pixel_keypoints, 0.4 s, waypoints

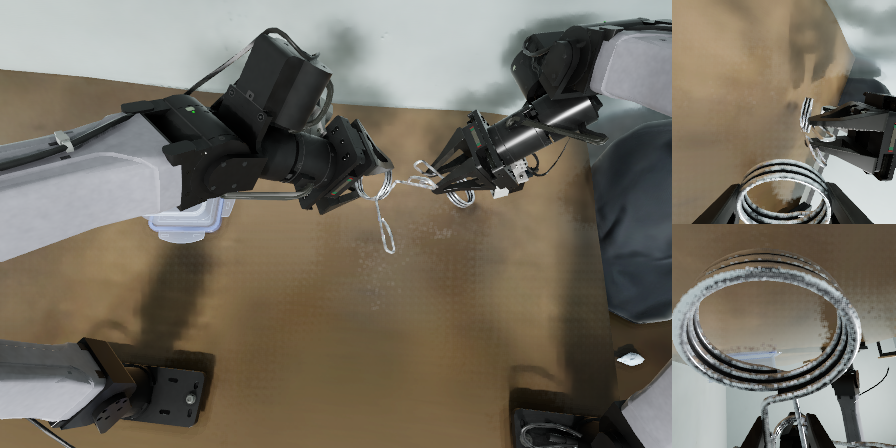R 149 -65 518, -73 42 54, 13 86 -49, 26. L 44 -63 474, 71 7 70, 63 -51 -59, 56. Camera 565, -5 -39 -92

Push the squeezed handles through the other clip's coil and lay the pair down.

R684365467597425460600443484 L473397496562405483544427446
